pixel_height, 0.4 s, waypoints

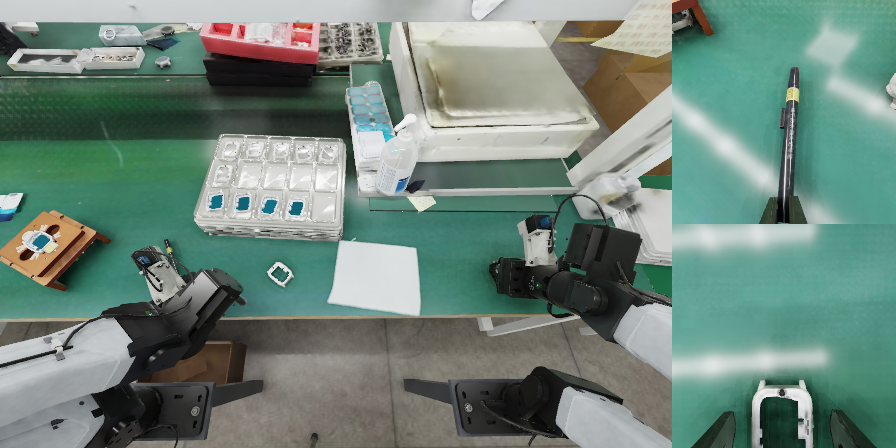R 356 542 180, 2 87 50, 100 1 -6, 59. L -307 537 152, -50 61 62, 80 6 59, 8. Camera 565, 0 88 47, 100 0 0

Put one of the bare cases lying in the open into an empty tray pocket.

R507274016498500500499 L150268040504436489492
